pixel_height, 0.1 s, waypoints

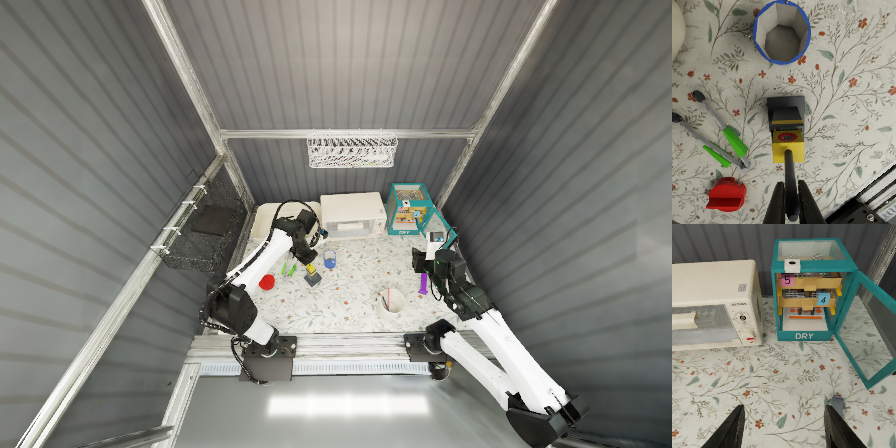R 307 618 379, 0 42 91, 100 0 0, 54. L -118 699 390, 12 99 12, 69 0 -73, 7. Camera 882, -1 77 63, 100 1 0

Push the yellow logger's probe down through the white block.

R422250264500500500501 L308255216499501499493
